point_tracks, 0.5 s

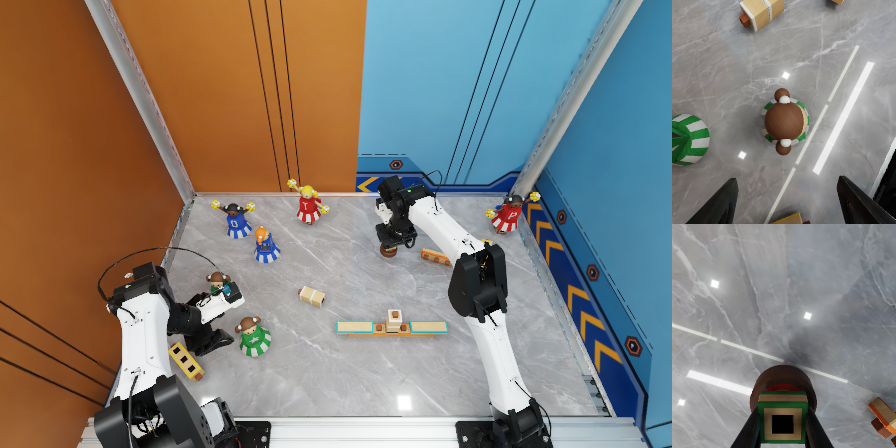R 160 60 1018, -7 48 88, 95 -25 21, 30. L -255 234 780, 45 38 81, 49 65 -58, 71. Camera 883, 0 -64 -77
0: (399.4, 224.9, 0.913)
1: (382.2, 246.4, 1.012)
2: (397.7, 242.0, 1.023)
10: (180.8, 318.6, 0.683)
11: (229.9, 344.4, 0.753)
12: (218.0, 311.1, 0.806)

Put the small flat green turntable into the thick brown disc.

0: (376.1, 234.8, 0.857)
1: (366.7, 252.1, 0.964)
2: (373.7, 251.8, 0.965)
10: (180.9, 318.6, 0.683)
11: (230.0, 344.5, 0.753)
12: (218.0, 311.1, 0.806)
